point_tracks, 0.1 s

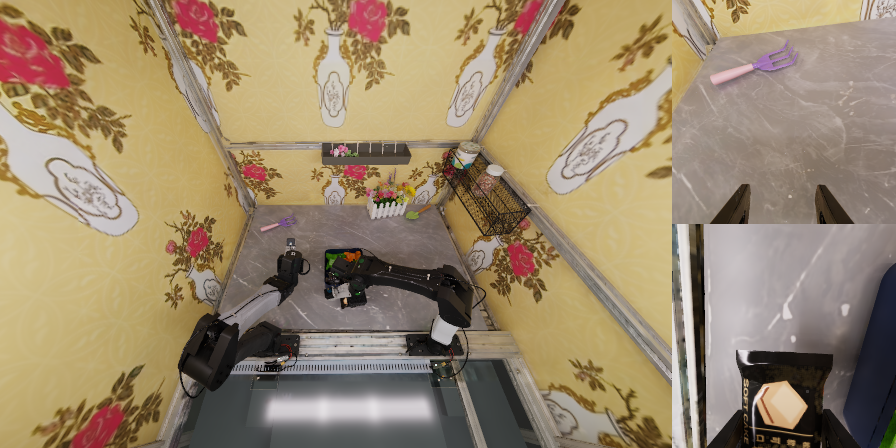R 63 299 788, -10 69 72, -14 -72 68, 45. L -198 137 872, -20 -34 92, 98 2 22, 44. Camera 882, -1 -64 -77
0: (357.3, 285.4, 0.701)
1: (353.5, 307.8, 0.766)
2: (350.3, 291.8, 0.809)
10: (290.4, 270.5, 0.762)
11: (298.3, 255.2, 0.879)
12: (283.2, 255.4, 0.865)

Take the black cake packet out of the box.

0: (357.6, 291.9, 0.716)
1: (352.7, 311.6, 0.786)
2: (350.0, 295.6, 0.826)
10: (294.1, 268.5, 0.759)
11: (301.0, 257.3, 0.880)
12: (286.4, 255.4, 0.864)
